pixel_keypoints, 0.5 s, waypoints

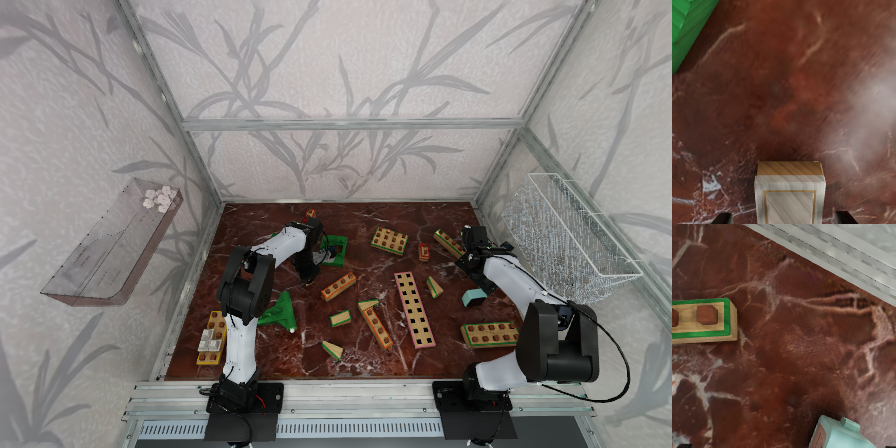R 461 162 872, 50 31 81, 51 65 -56, 84. L -101 183 960, 0 64 77, 51 66 -55, 44. Camera 886, -1 -64 -77

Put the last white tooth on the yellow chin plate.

R641565500632560497656593504 L468550498472580511470574486
